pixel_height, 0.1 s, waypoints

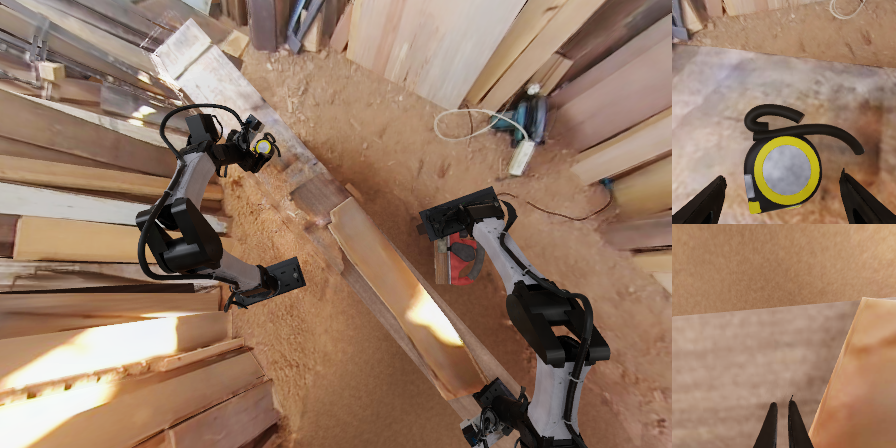R 303 834 -397, -27 94 -20, -57 1 82, 6. L -321 806 312, 37 84 41, 74 0 -67, 79. Camera 850, -10 99 10, 99 10 0

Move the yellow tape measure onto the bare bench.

R472391025503499501501 L263150025497498500501
